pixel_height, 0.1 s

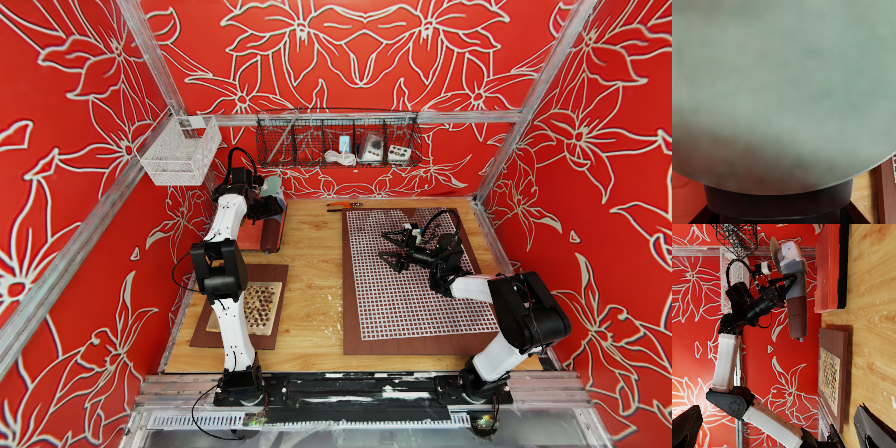R 138 676 486, -94 2 35, 1 100 -3, 94. L -234 720 670, 32 81 49, 93 -35 -3, 58. Camera 872, -1 76 65, 100 1 0

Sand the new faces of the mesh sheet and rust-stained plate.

R384246196500500500501 L287212170499504471460
